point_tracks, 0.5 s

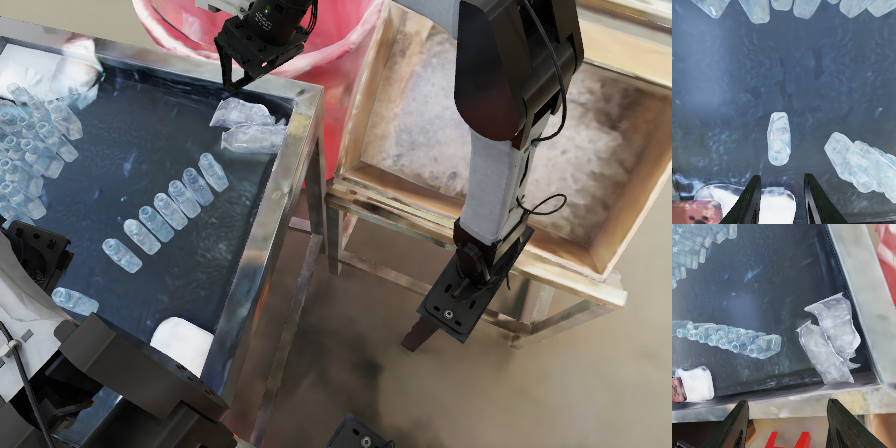R -123 -200 679, -48 45 76, 52 -55 65, 57. L -361 78 632, -15 31 94, 30 -89 34, 32. Camera 732, 0 -37 -93
0: (280.2, 8.0, 0.588)
1: (226.1, 87.0, 0.654)
2: (262.8, 66.7, 0.704)
10: (4.3, 262.7, 0.519)
11: (59.3, 266.4, 0.641)
12: (38.8, 305.3, 0.623)

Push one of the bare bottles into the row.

0: (280.6, 7.4, 0.589)
1: (226.4, 86.3, 0.654)
2: (263.6, 65.6, 0.705)
10: (15.2, 271.0, 0.538)
11: (65.8, 273.6, 0.660)
12: (46.9, 310.9, 0.642)
